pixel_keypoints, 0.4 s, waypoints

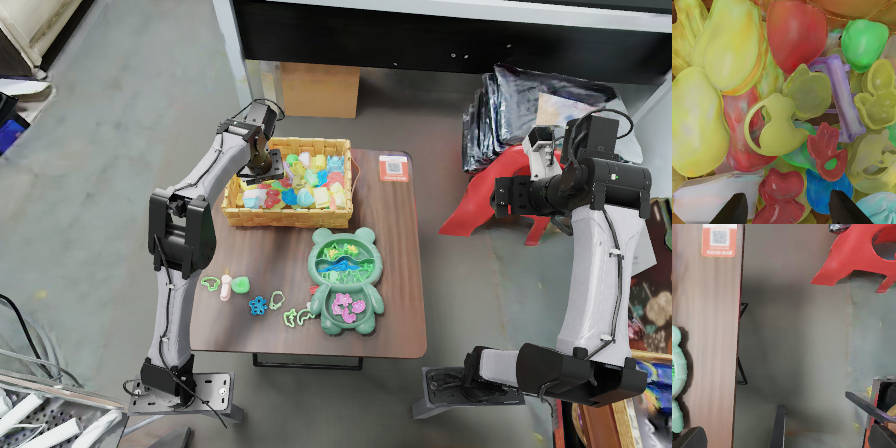R 339 -45 748, -3 1 100, 100 1 3, 92. L -173 -121 1043, 7 22 97, 98 -19 -3, 48. Camera 933, 2 -50 -87

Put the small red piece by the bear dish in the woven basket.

R719455500651463500712464500 L407417391443446390420443408
